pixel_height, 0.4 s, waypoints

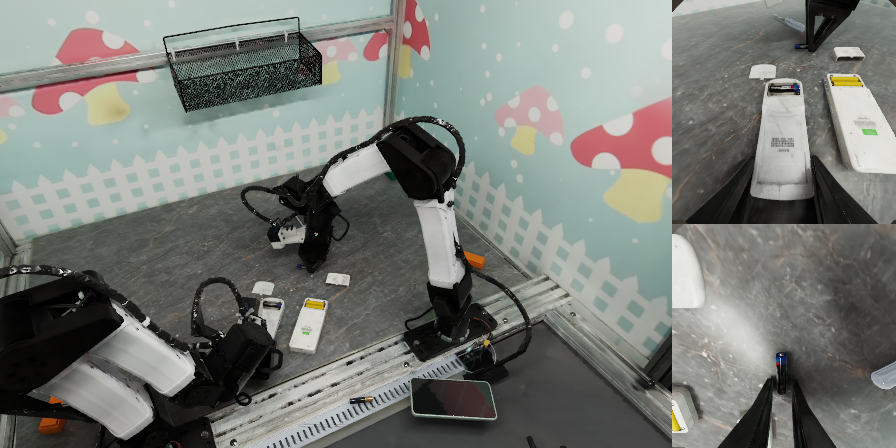R -65 744 767, -16 99 2, 17 0 99, 18. L -166 746 537, 13 56 82, 99 1 -16, 52. Camera 759, -1 63 78, 100 1 0

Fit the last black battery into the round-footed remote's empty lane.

R313265014500500500495 L258344013500500500460
